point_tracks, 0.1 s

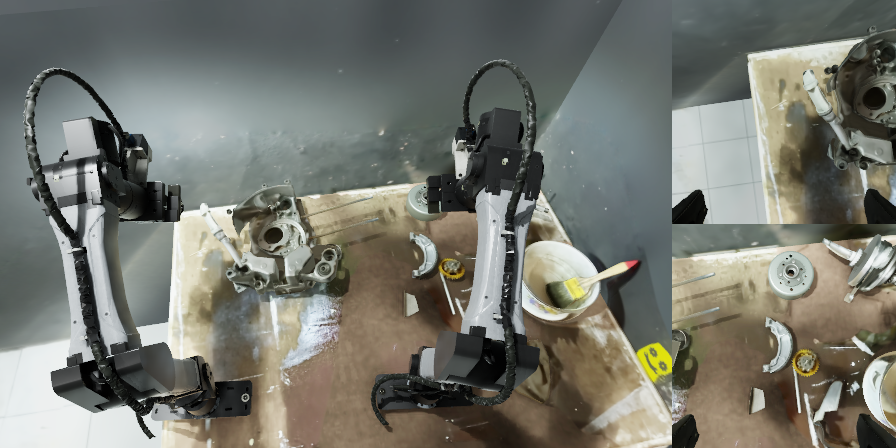R 226 -45 770, 0 10 100, 100 -3 0, 93. L -333 -28 747, -3 9 100, 100 -3 3, 93. Camera 922, 1 -55 -83
0: (478.8, 188.2, 0.651)
1: (426.5, 200.9, 0.770)
2: (486.6, 199.3, 0.770)
10: (120.9, 198.6, 0.628)
11: (184.7, 207.6, 0.749)
12: (121.7, 209.4, 0.745)

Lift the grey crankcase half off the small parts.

0: (475.0, 191.0, 0.656)
1: (425.6, 203.6, 0.775)
2: (481.1, 201.8, 0.776)
10: (128.1, 199.7, 0.632)
11: (183.3, 208.4, 0.754)
12: (132.8, 212.3, 0.749)
